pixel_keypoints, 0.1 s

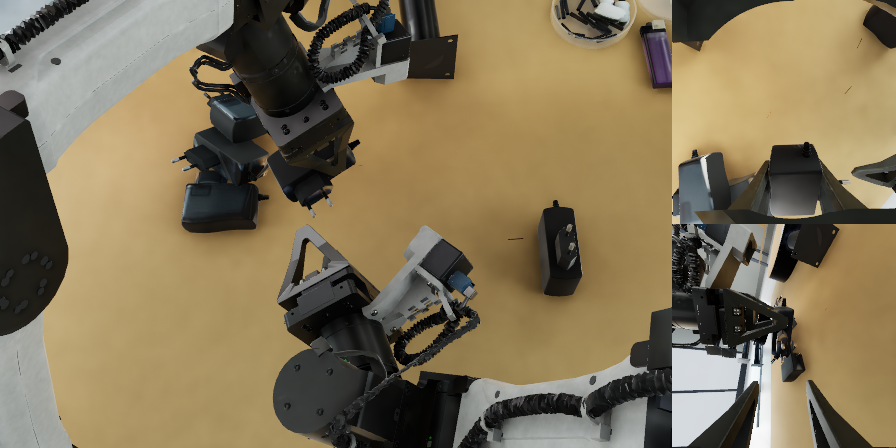R -13 24 653, -27 -75 61, 45 46 77, 48. L -11 -73 701, 35 48 80, 40 70 -59, 43. Camera 701, -10 -38 -92

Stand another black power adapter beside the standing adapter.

R528705501474501496510555501 L439263490508415489484358488
